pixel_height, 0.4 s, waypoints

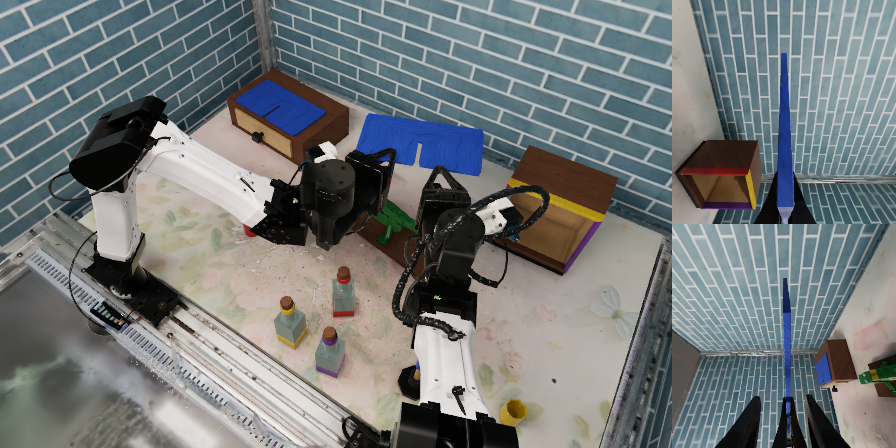R 160 536 509, 7 0 100, 0 100 0, 36. L 88 542 573, 56 1 83, 0 -100 2, 5. Camera 817, 0 78 62, 100 0 0

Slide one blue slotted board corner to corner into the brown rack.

R438168279498499499499 L389157273500500501495
